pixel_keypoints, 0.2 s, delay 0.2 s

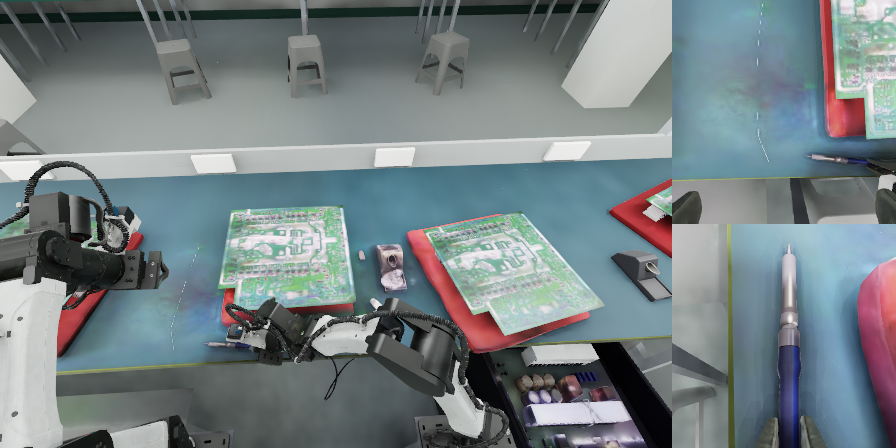R -211 312 793, -71 37 59, 5 -82 57, 12. L -389 98 611, -2 23 97, 100 -3 2, 94. Camera 830, 0 -64 -77

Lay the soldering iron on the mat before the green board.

R445664513414679514416667504 L260566500
